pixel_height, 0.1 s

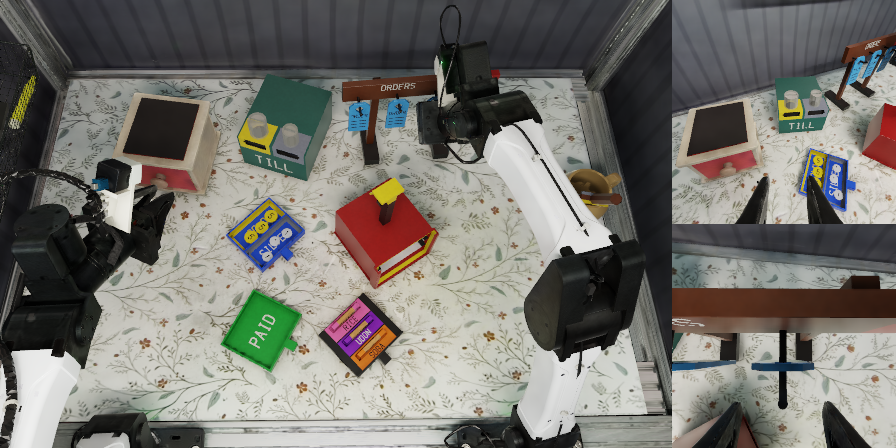R 187 746 514, -5 83 55, 99 -1 11, 54. L -249 674 332, 38 36 85, 91 -1 -41, 24. Camera 928, 1 92 40, 100 -1 0

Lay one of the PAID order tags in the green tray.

R441122182500500500501 L158197254500500500501
